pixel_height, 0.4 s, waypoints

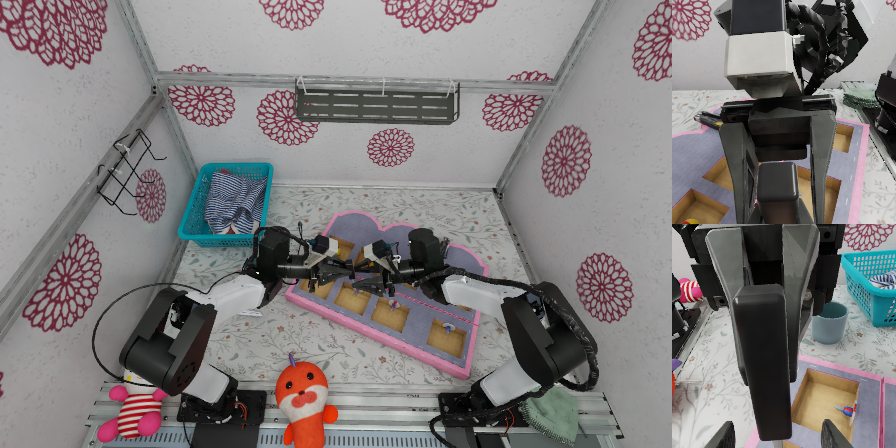R 59 706 410, -97 23 -1, 1 7 100, 48. L 34 667 409, 99 13 3, 3 -1 -100, 15. Camera 876, 1 77 64, 100 -1 0

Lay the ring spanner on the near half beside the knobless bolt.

R354274186508497505500 L347269210500501501485
